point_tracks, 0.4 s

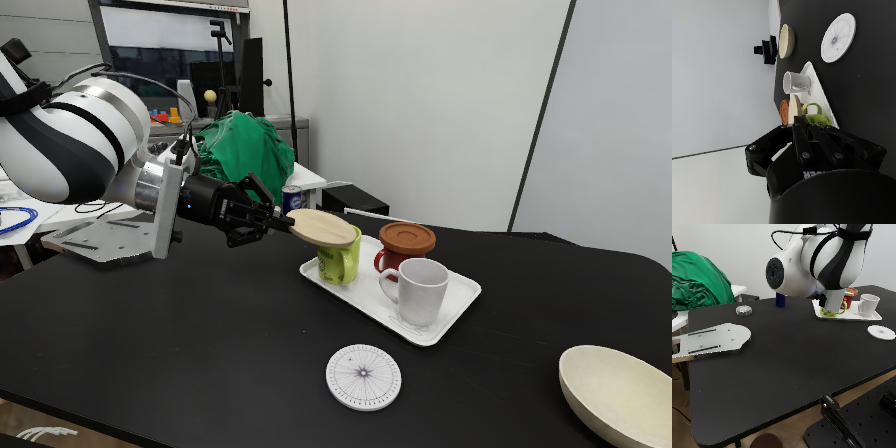R -82 1 544, 94 29 19, -34 87 37, 10. Camera 392, 3 -90 -43
0: (213.2, 202.5, 0.521)
1: (288.9, 216.3, 0.539)
2: (283.7, 232.2, 0.550)

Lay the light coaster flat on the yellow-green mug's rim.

0: (228.7, 210.2, 0.553)
1: (300.2, 216.3, 0.573)
2: (298.1, 226.5, 0.581)
